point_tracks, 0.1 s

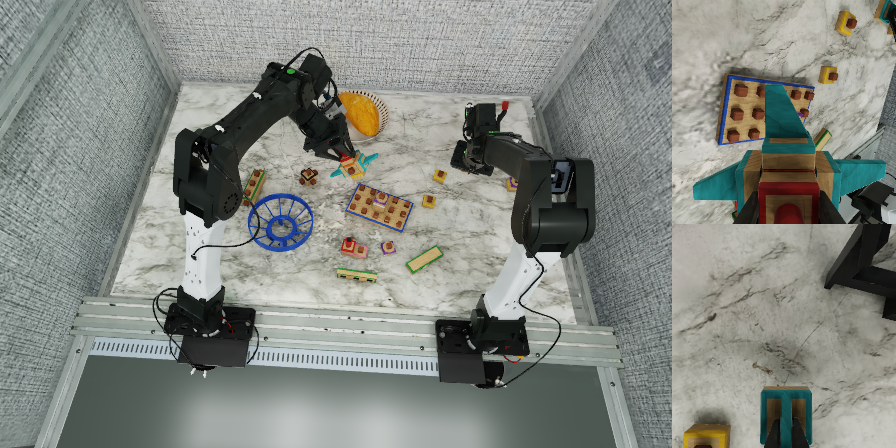R 358 -163 986, 23 -3 97, 92 32 -21, 5. L 23 -162 864, 60 46 65, 78 -20 -59, 31. Camera 865, 0 -46 -89
0: (476.4, 155.9, 0.869)
1: (465.2, 161.5, 0.988)
2: (474.7, 164.2, 0.983)
10: (312.8, 121.7, 0.786)
11: (354.7, 151.2, 0.849)
12: (337.3, 157.9, 0.879)

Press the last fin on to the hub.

0: (462.8, 162.7, 0.823)
1: (453.6, 165.3, 0.942)
2: (461.8, 164.1, 0.937)
10: (312.8, 121.7, 0.786)
11: (349.3, 153.3, 0.858)
12: (342.5, 155.9, 0.869)
